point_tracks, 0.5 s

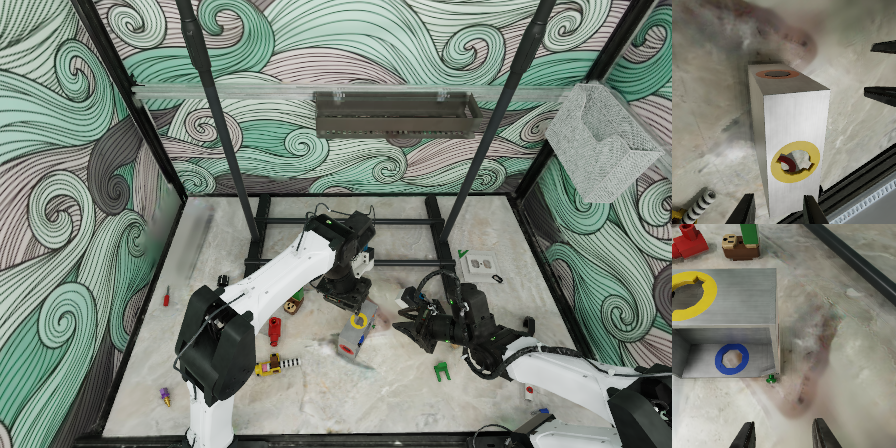R 153 227 787, -70 5 71, 51 -66 54, 30. L 33 186 742, 23 70 67, 84 21 -50, 27. Camera 844, 1 -63 -78
0: (448.7, 329.1, 0.702)
1: (396.5, 328.8, 0.774)
2: (405.1, 311.4, 0.801)
10: (338.7, 275.4, 0.661)
11: (359.9, 311.3, 0.730)
12: (341.8, 304.4, 0.753)

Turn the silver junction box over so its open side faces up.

0: (439.6, 327.8, 0.708)
1: (386.4, 324.3, 0.773)
2: (395.0, 307.4, 0.800)
10: (338.8, 275.4, 0.661)
11: (359.9, 311.3, 0.730)
12: (342.0, 304.4, 0.753)
